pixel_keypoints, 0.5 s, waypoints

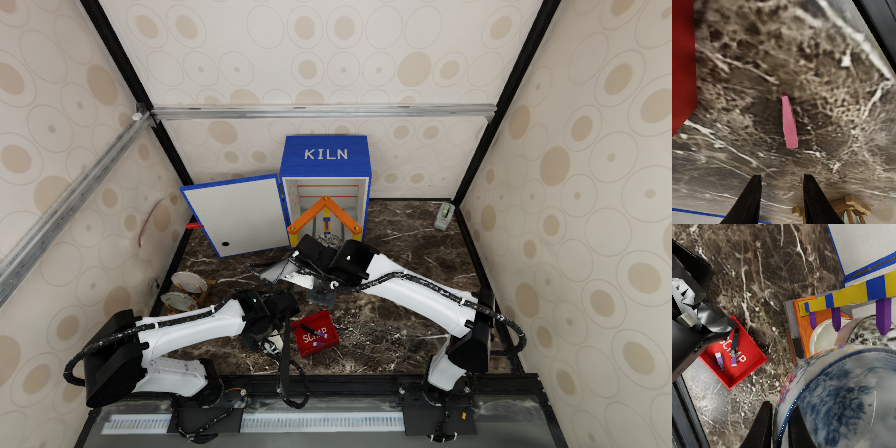R -49 156 724, -28 31 91, 23 -90 38, 10. L -210 318 826, -16 47 87, -74 52 -42, 31. Camera 907, 0 -64 -77

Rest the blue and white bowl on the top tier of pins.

R494546559482566552484554548 L427663546422682537438662541
